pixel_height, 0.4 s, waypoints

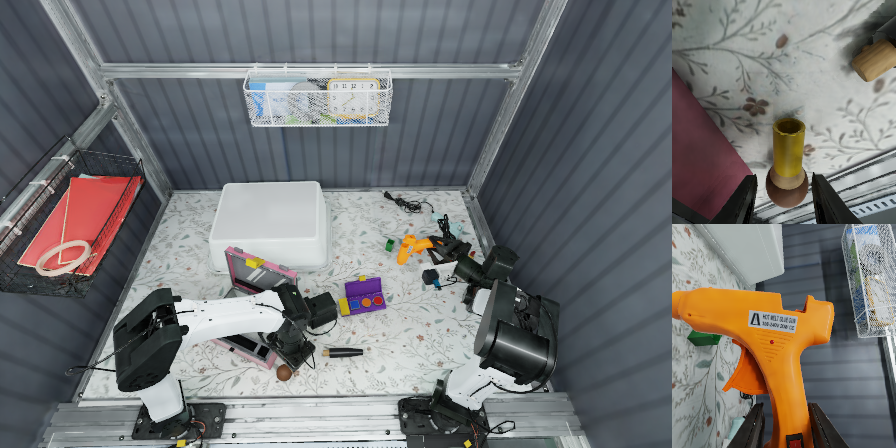R 258 708 517, -61 10 78, 5 -98 17, 29. L -116 819 250, -10 99 -11, 75 0 -66, 39. Camera 867, -1 77 64, 100 1 0

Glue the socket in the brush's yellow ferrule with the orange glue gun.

R432244159500500500471 L295360026501501499501
